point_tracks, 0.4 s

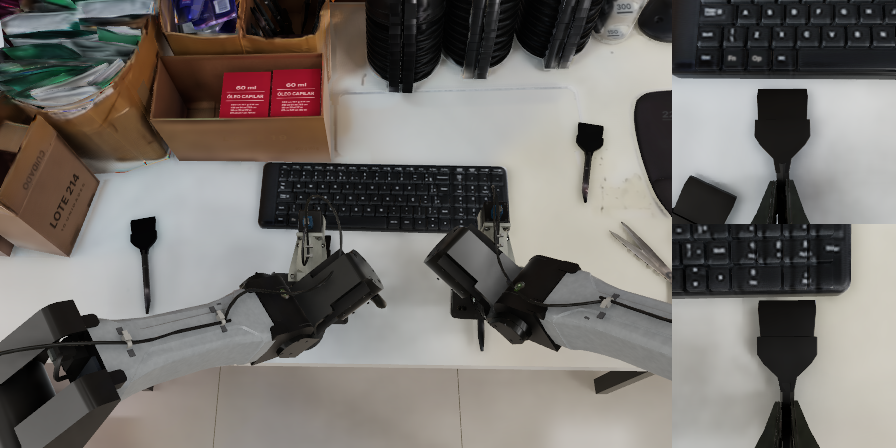R 201 84 864, 7 -3 100, 100 3 -7, 8. L -30 81 888, 6 -18 98, 100 2 -6, 8. Camera 864, -6 -39 -92
0: (497.9, 297.8, 0.744)
1: (471.0, 284.5, 0.865)
2: (491.5, 285.3, 0.863)
10: (306.1, 307.4, 0.770)
11: (324.7, 281.2, 0.887)
12: (305.3, 280.7, 0.889)

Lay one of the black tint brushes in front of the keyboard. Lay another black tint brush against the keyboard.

0: (497.2, 294.9, 0.740)
1: (472.2, 279.7, 0.860)
2: (486.9, 280.4, 0.859)
10: (312.6, 305.2, 0.773)
11: (327.4, 278.7, 0.890)
12: (313.4, 278.2, 0.891)
